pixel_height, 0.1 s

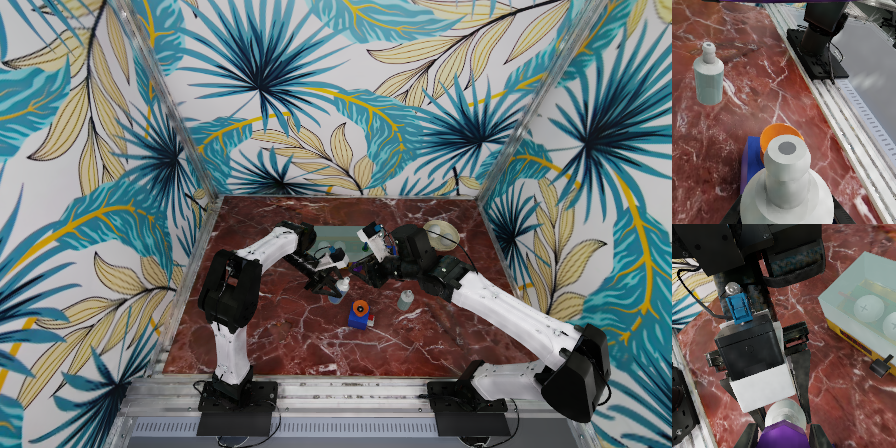R 60 646 368, -76 57 33, 60 40 69, 30. L 20 742 351, 80 42 -43, -32 -31 -89, 40. Camera 889, 1 78 62, 100 -1 0

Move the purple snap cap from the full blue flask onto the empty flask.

R367269239503503492490 L341288149491496504489
